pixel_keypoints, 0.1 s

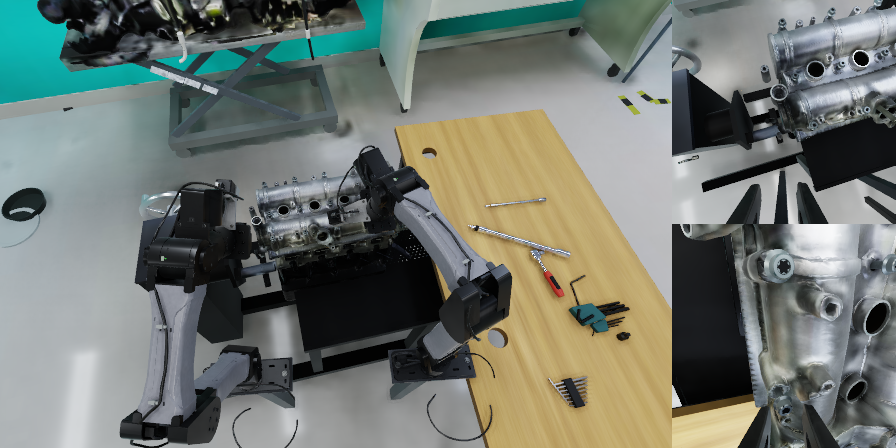R 87 -15 893, -9 21 97, -19 -96 19, 23. L -207 24 751, 6 -10 99, 100 4 -5, 26. Camera 981, -2 -51 -86

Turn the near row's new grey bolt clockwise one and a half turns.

R546470501539500502529485497 L380530500414518500391516500
